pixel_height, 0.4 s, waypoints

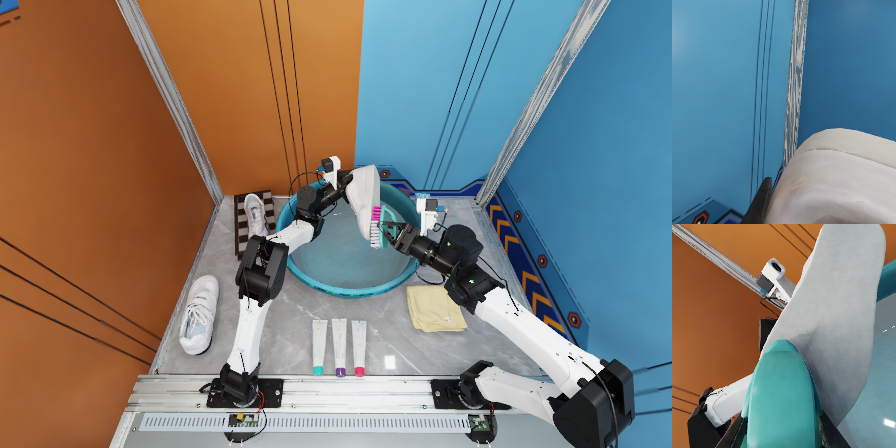R 122 542 439, -76 5 65, 42 81 42, 45. L 74 549 658, 82 -40 41, 42 -7 -91, 15. Camera 882, 0 77 64, 100 0 0

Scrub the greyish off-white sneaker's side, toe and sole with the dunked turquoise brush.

R388231332497500500489 L360172333499500500485
